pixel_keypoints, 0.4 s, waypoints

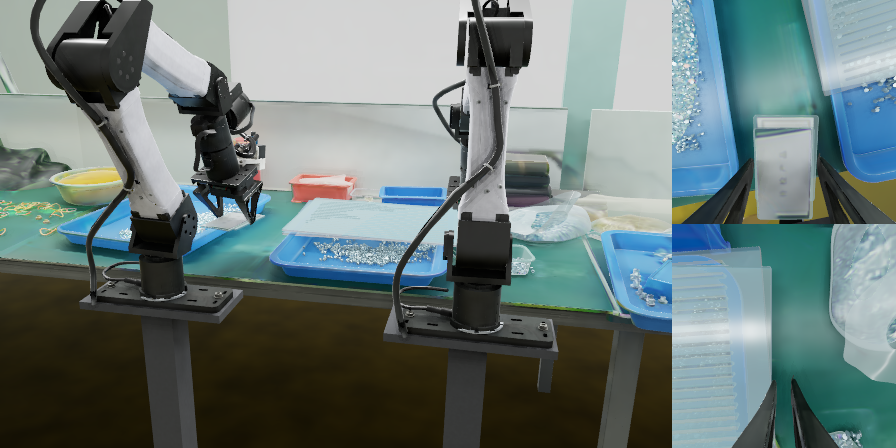R 263 1 1227, 11 75 65, 97 7 -24, 13. L -181 -17 1151, 15 81 57, 89 14 -43, 63. Camera 418, 0 -95 -30

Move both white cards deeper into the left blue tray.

R640416499631491499645491500 L381387510416477510381469509
